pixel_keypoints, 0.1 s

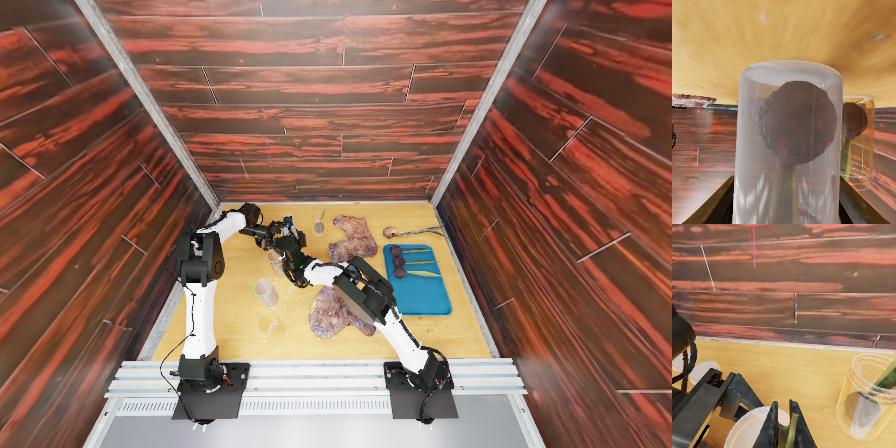R -178 13 823, -20 -67 72, 98 -14 14, 9. L -201 63 881, 90 28 33, -1 -75 66, 63. Camera 797, -1 -64 -77

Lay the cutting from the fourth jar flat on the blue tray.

R457539501454506503458504501 L424508490453510485452529496
